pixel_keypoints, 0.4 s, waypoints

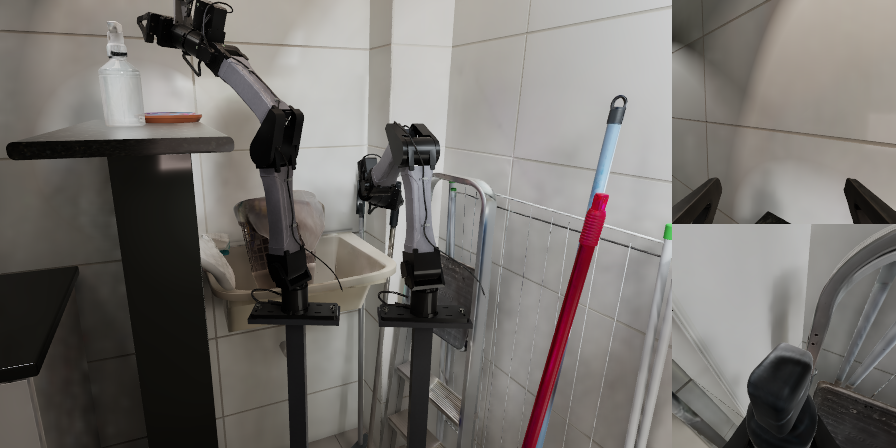R 201 -75 1451, 58 10 81, 78 20 -59, 28. L -444 -500 1106, -76 -50 42, 57 -21 80, 92. Camera 476, 0 -97 -26

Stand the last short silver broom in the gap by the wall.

R522453568538463556544464567 L354226500344208503302197497
